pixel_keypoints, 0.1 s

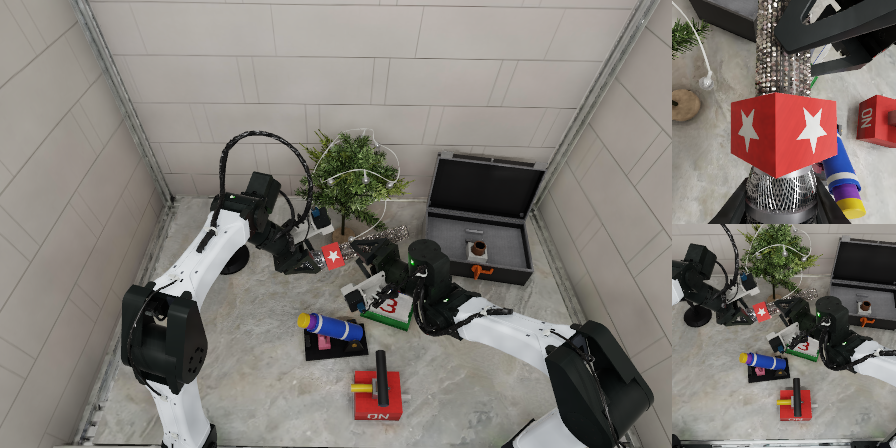R 49 64 857, -71 -34 61, 22 72 66, 52. L -50 81 859, 66 43 62, 22 68 -70, 44. Camera 922, 1 -65 -76

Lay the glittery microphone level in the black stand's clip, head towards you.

R557574506509524504516554500 L435522500479569506475542495
